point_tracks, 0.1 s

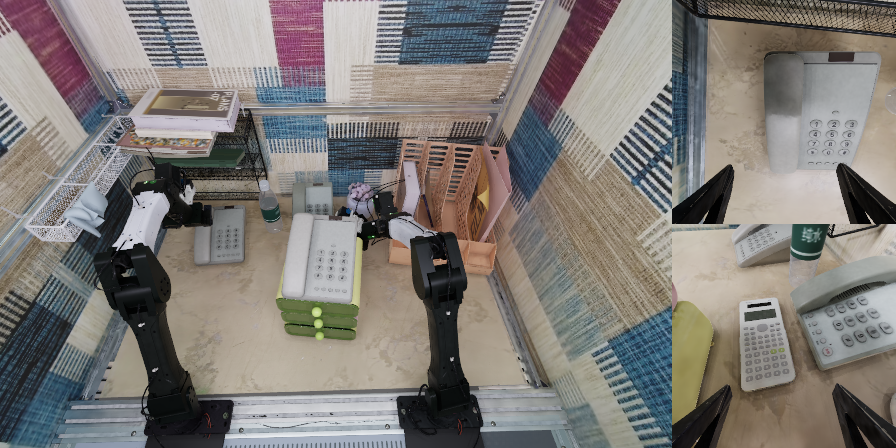R 19 43 1034, -81 21 55, 21 -76 61, 94. L -445 -2 986, -4 31 95, 99 -8 7, 94. Camera 896, -1 -64 -77
0: (373.5, 229.7, 0.967)
1: (338.2, 251.2, 0.999)
2: (345.2, 223.9, 1.068)
10: (177.8, 209.7, 0.872)
11: (213.0, 221.8, 0.990)
12: (176.0, 224.9, 0.982)

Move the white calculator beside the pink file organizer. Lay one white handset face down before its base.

0: (373.0, 232.7, 0.979)
1: (338.9, 256.8, 0.998)
2: (342.1, 229.4, 1.072)
10: (177.4, 210.0, 0.873)
11: (212.7, 222.3, 0.991)
12: (175.7, 225.4, 0.983)
